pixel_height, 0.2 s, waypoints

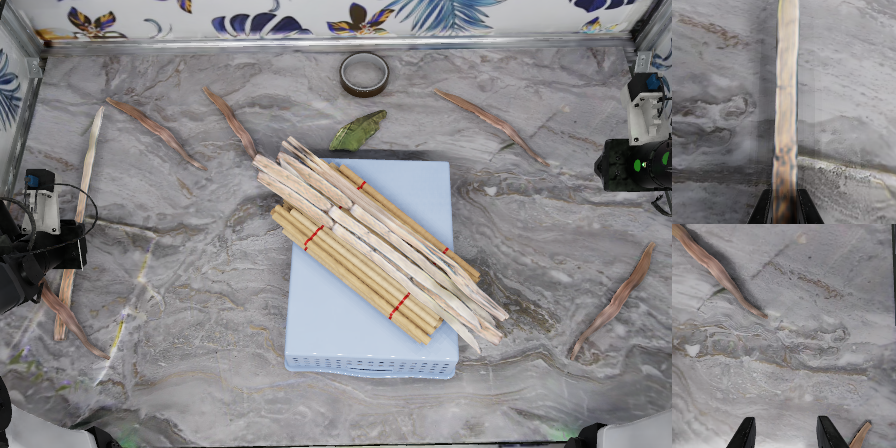R 389 683 394, -1 88 47, 100 0 1, 37. L -424 809 354, 1 75 66, 100 0 -1, 15. Camera 838, -1 91 41, 100 1 0

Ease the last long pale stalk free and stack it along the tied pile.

R615167154500500500499 L075213028503498500485
